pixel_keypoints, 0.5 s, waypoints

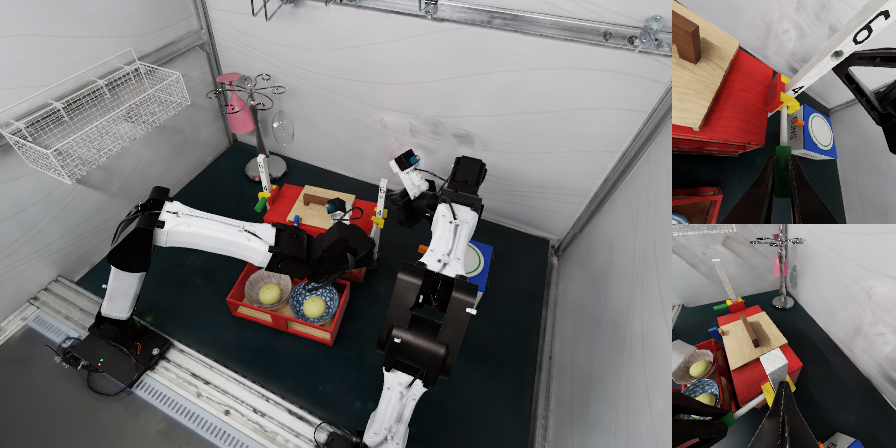R 123 -58 818, -60 -21 77, 74 -51 44, 0. L 72 47 818, 56 -18 81, 78 -22 -59, 15. Camera 817, 0 -68 -73

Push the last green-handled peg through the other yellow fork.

R598475500551465500557458500 L504540517537520520530522509
